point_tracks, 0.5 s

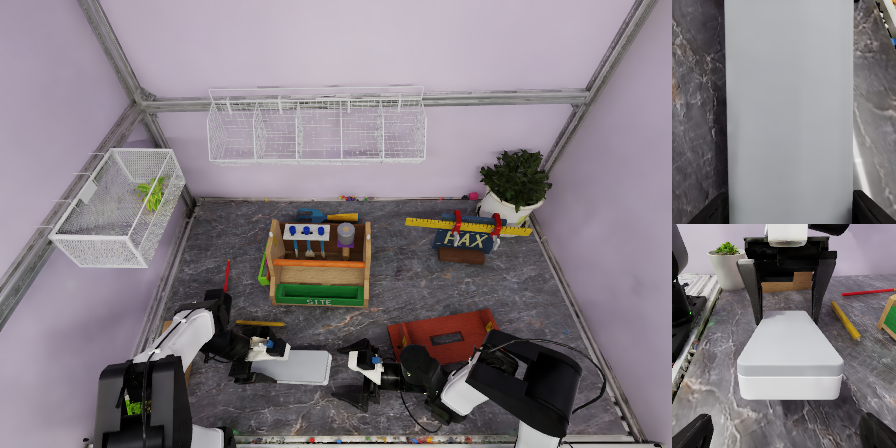R 10 333 767, -97 4 26, 13 -77 62, 88. L -143 324 794, 67 53 52, -14 78 -61, 67. Camera 872, -2 -64 -77
0: (394.4, 376.6, 0.736)
1: (337.1, 398.8, 0.733)
2: (343.2, 348.6, 0.800)
10: (231.6, 345.8, 0.731)
11: (269.6, 383.7, 0.767)
12: (279.1, 345.0, 0.820)

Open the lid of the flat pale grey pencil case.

0: (381.5, 374.0, 0.740)
1: (324.9, 396.6, 0.740)
2: (332.1, 346.8, 0.808)
10: (231.5, 345.8, 0.732)
11: (270.6, 379.7, 0.772)
12: (278.2, 348.5, 0.815)
